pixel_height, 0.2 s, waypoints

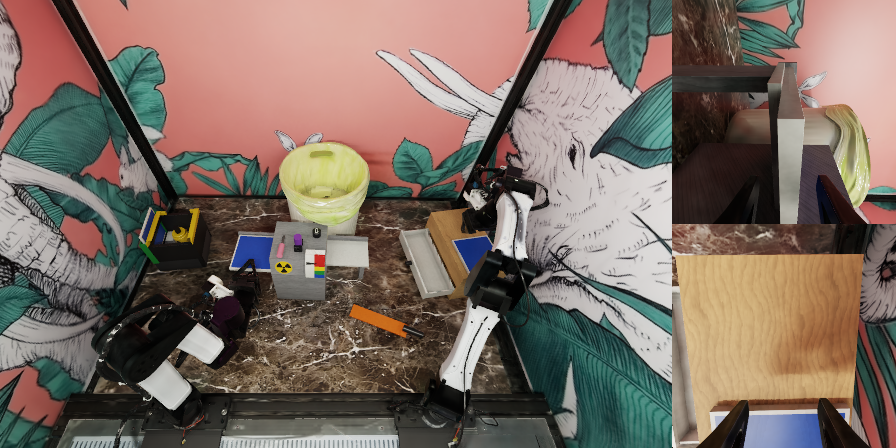R 440 729 590, -4 96 29, 99 -1 17, 50. L -219 760 457, 6 3 100, 1 -100 3, 42. Camera 904, 2 77 63, 100 -3 0

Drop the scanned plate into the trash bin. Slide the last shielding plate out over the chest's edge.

R470228175501499502501 L252268144500500500501
